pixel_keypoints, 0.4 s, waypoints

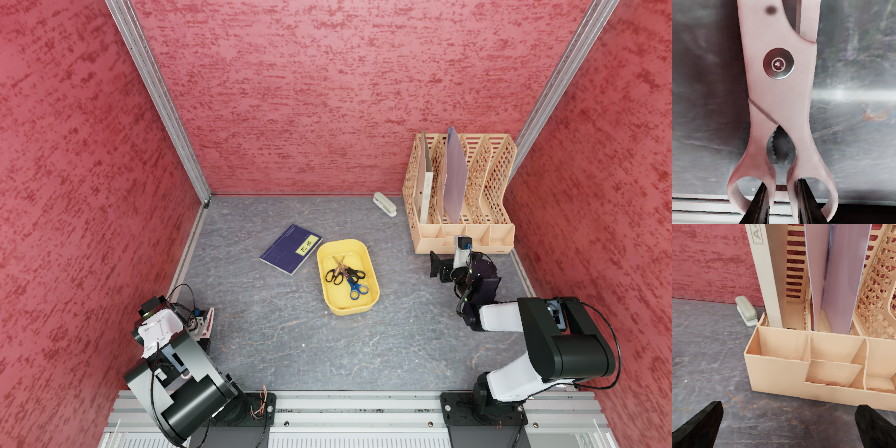R 338 88 930, -10 -56 82, 99 -10 5, 92. L -368 371 807, -3 71 71, 100 0 4, 21. Camera 892, 1 -63 -78

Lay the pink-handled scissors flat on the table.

R628585500 L348683514368712512360711514
